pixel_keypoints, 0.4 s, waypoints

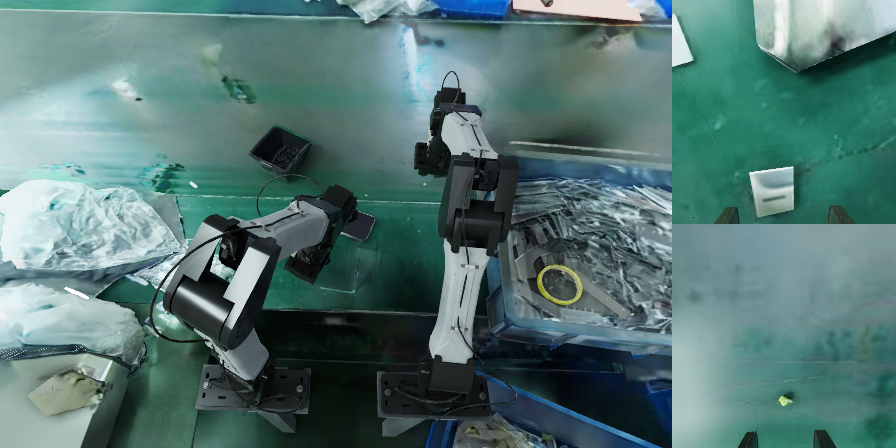R 232 -127 1000, 1 30 95, 100 9 -4, 29. L -69 92 879, -22 39 89, 43 -78 45, 45. Camera 835, 0 -53 -85

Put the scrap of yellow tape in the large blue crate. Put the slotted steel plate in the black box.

R601402526579436522601438521 L478543522473555516462587518
